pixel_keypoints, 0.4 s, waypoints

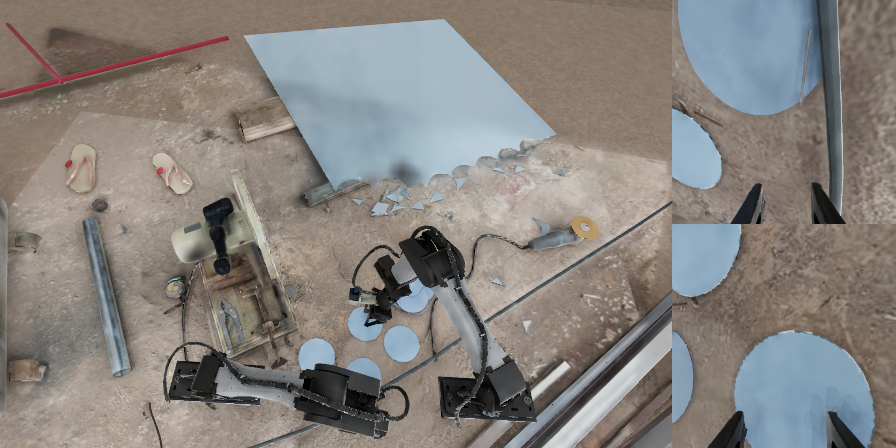R 104 308 1196, -50 68 54, 2 -61 79, 51. L 17 513 1055, -6 25 97, 30 93 -23, 31. Camera 1224, 2 -52 -85

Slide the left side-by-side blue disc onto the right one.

R552602488533640506538620497 L508753533510742538497719527
